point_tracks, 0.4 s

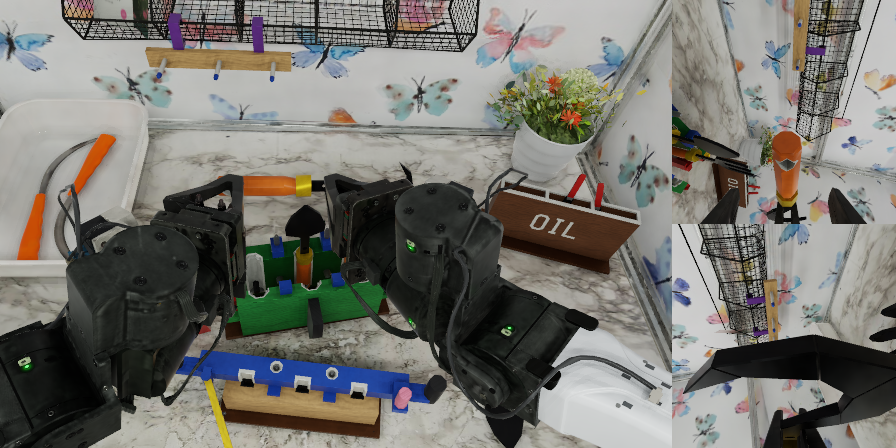R 0 -37 529, -47 -58 66, -4 77 64, 12. L -102 -12 495, 23 -61 76, 7 -76 -64, 59. Camera 698, 6 -59 -80
0: (400.3, 261.0, 0.450)
1: (337.0, 175.8, 0.519)
2: (335.7, 200.7, 0.539)
10: (174.5, 301.0, 0.405)
11: (229.3, 178.2, 0.470)
12: (234.0, 241.7, 0.521)

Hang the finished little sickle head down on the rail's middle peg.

0: (401.1, 256.1, 0.449)
1: (338.4, 173.8, 0.520)
2: (337.3, 189.3, 0.533)
10: (174.2, 299.0, 0.400)
11: (224.4, 171.7, 0.463)
12: (231.8, 235.9, 0.515)
